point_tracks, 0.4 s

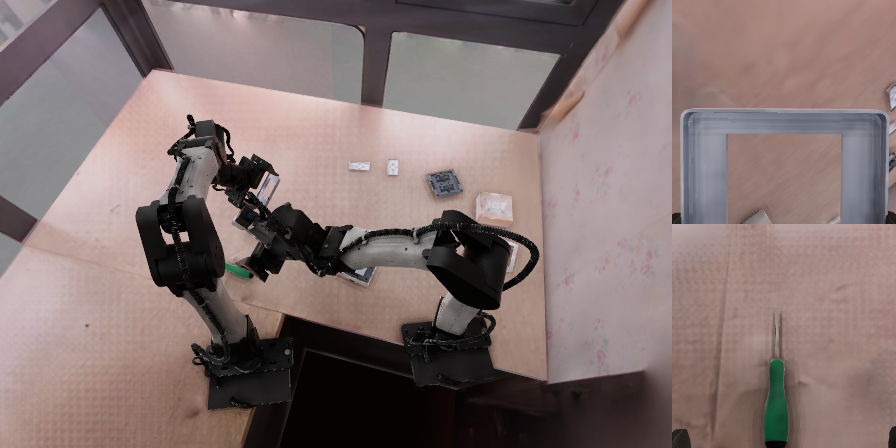R -192 51 793, -82 4 57, 34 -78 53, 92. L -178 -89 899, 51 17 84, 48 -87 -12, 86. Camera 865, -2 -48 -88
0: (290.6, 246.4, 0.724)
1: (239.0, 267.7, 0.763)
2: (262.2, 227.2, 0.823)
10: (230.4, 175.8, 0.798)
11: (275.8, 170.9, 0.893)
12: (256.9, 207.2, 0.905)

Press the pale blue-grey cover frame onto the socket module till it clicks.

0: (334.9, 225.7, 0.658)
1: (267.5, 247.3, 0.659)
2: (288.7, 210.9, 0.743)
10: (220.6, 161.5, 0.742)
11: (275.5, 146.8, 0.787)
12: (274.7, 174.9, 0.810)
